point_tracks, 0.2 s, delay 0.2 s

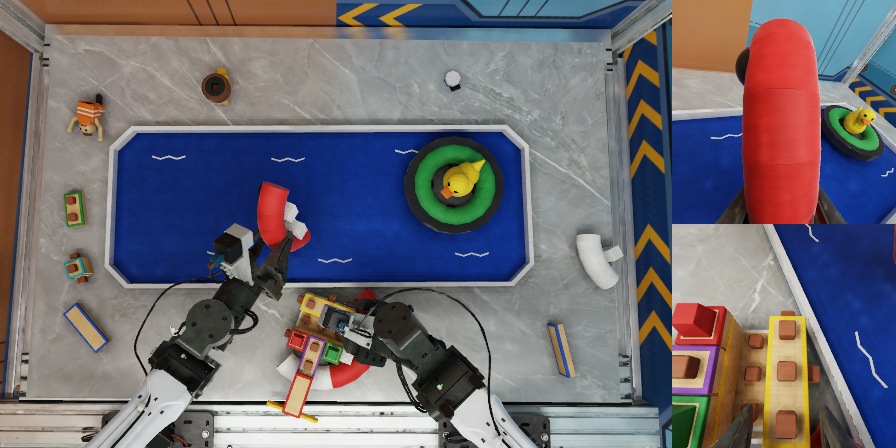R 18 164 788, -64 -16 75, 34 -93 10, 46. L -94 18 717, 49 -81 34, 86 37 -36, 40. Camera 860, 1 -10 -100
0: (397.5, 341.8, 0.699)
1: (339.9, 335.5, 0.785)
2: (352.7, 299.7, 0.792)
10: (234.3, 300.1, 0.676)
11: (292.3, 242.3, 0.706)
12: (261.8, 228.0, 0.727)

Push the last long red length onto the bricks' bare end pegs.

0: (388.3, 336.9, 0.709)
1: (332.6, 331.0, 0.796)
2: (345.1, 295.7, 0.802)
10: (234.3, 300.2, 0.676)
11: (281.9, 237.4, 0.713)
12: (271.7, 232.7, 0.720)
